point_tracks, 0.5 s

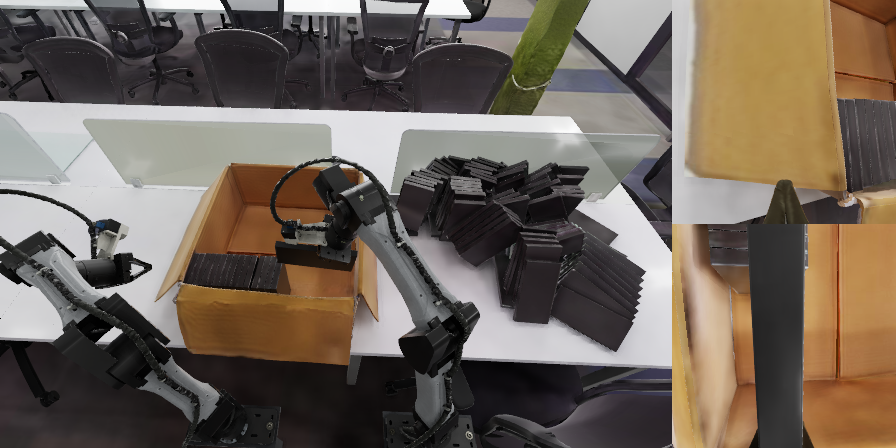R -26 68 723, -33 45 83, 9 -86 50, 15. L -455 105 758, 39 3 92, 90 -22 -38, 0. Camera 890, 1 -63 -78
0: (342.8, 231.0, 0.623)
1: (323.7, 260.7, 0.714)
2: (325.3, 247.0, 0.731)
10: (91.0, 273.3, 0.648)
11: (149.2, 267.0, 0.754)
12: (143.5, 268.3, 0.762)

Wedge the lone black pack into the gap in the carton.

0: (339.3, 244.0, 0.696)
1: (326.0, 274.1, 0.781)
2: (326.8, 267.1, 0.793)
10: (90.9, 273.3, 0.647)
11: (149.1, 267.0, 0.754)
12: (143.5, 268.3, 0.761)
